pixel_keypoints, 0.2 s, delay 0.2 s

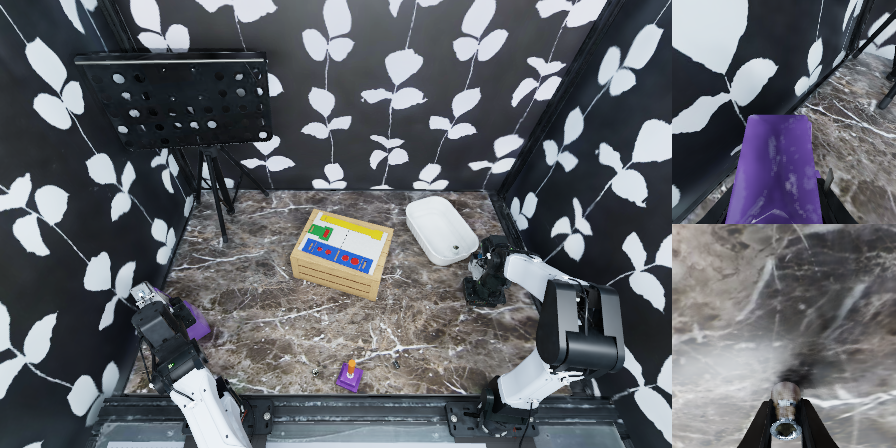R 391 224 910, -1 58 82, 99 10 -6, 22. L -414 202 758, -58 -24 78, 76 -51 41, 46. Camera 871, 1 -63 -78

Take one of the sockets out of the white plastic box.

R653590500630616500641618500 L335663508335616499316632511
